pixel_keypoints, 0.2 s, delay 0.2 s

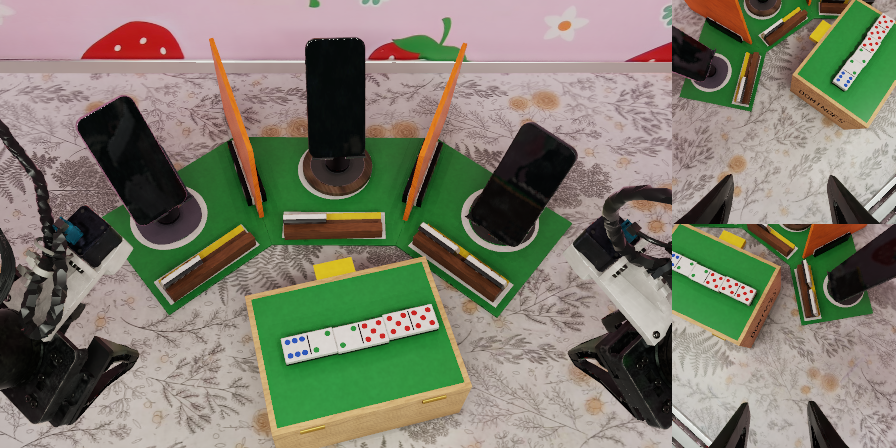R 223 100 580, -34 8 94, 77 -55 33, 44. L -203 95 582, 37 6 93, 77 54 -34, 68. Camera 759, 0 -53 -85

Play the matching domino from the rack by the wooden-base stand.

R872690504732704499783632503 L144691500298719499228620501
